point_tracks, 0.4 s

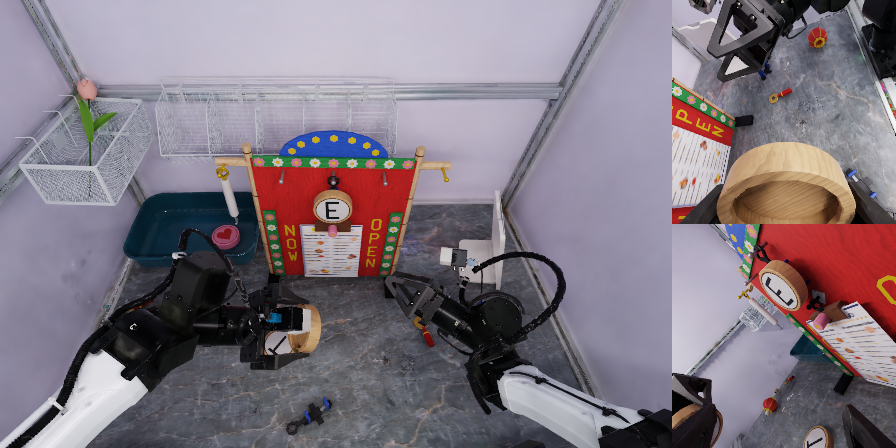R 111 104 666, -80 -52 28, 31 5 95, 80. L -57 171 581, 82 19 54, 2 93 -36, 78. Camera 817, 2 -67 -75
0: (451.8, 317.1, 0.632)
1: (390.5, 282.0, 0.618)
2: (398.4, 276.6, 0.714)
10: (229.7, 325.0, 0.517)
11: (300.8, 359.6, 0.563)
12: (301.9, 298.0, 0.599)

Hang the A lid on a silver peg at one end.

0: (453.4, 328.2, 0.566)
1: (390.7, 321.0, 0.500)
2: (373.4, 311.5, 0.607)
10: (235.0, 322.3, 0.484)
11: (316.4, 350.7, 0.521)
12: (324.7, 298.8, 0.503)
